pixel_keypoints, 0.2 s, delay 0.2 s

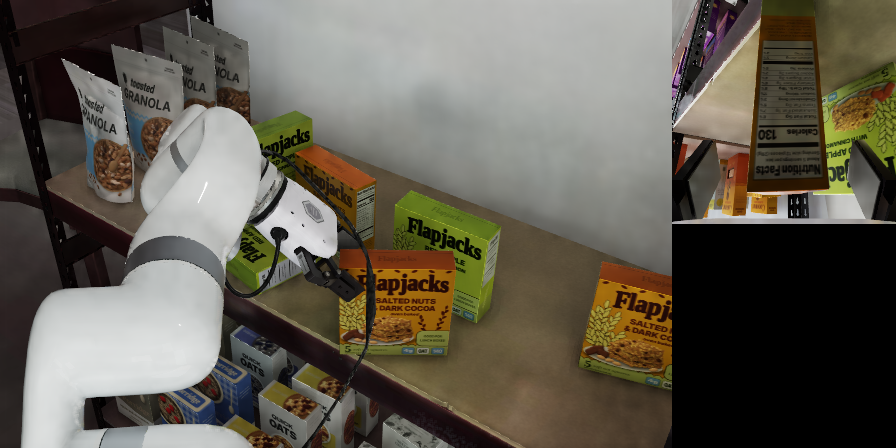R 26 63 1000, 71 58 40, -1 -56 83, 88. Camera 744, 0 -83 -56

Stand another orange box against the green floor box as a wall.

R466490500532611497529534501
